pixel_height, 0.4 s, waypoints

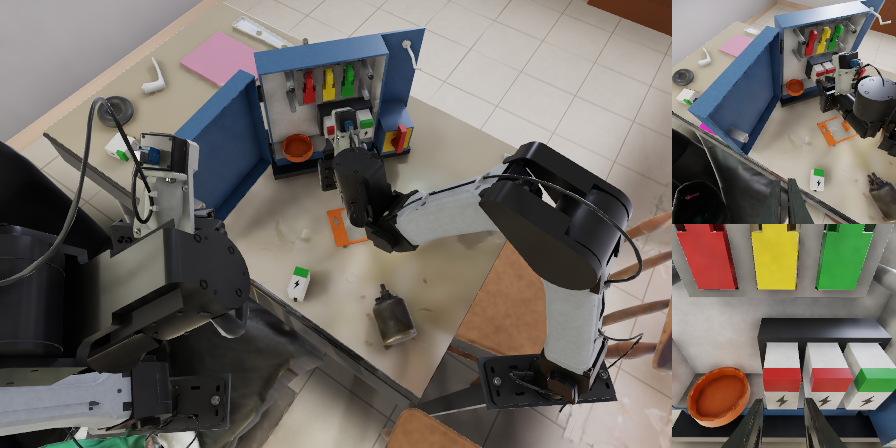R 14 593 485, -24 24 94, 97 -1 25, 30. L -136 391 212, 10 57 82, 99 -2 -11, 7. Camera 693, 2 88 47, 100 -2 0

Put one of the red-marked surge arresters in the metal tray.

R334135102500500501500 L206218302500500500499
